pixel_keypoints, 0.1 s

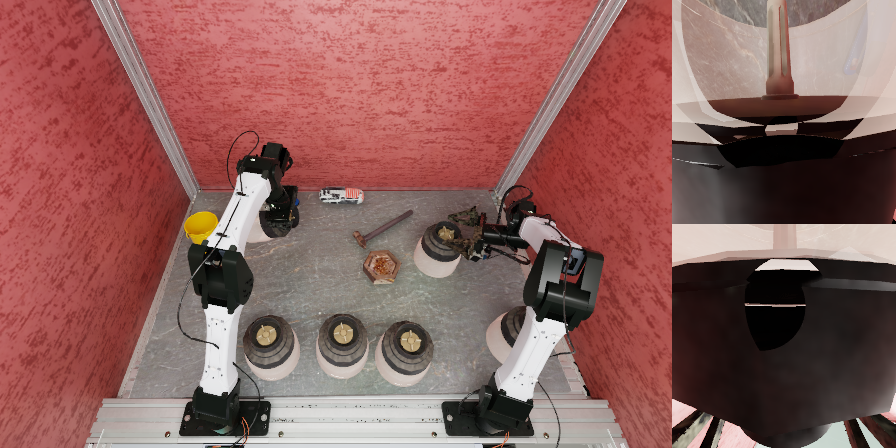R 325 17 918, -91 -12 39, -35 73 -59, 94. L -135 -23 925, 15 39 91, 10 -92 38, 76. Camera 882, 1 -62 -78

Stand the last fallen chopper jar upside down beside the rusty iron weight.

R670508453625480461618522465 L436458459464475447460511446
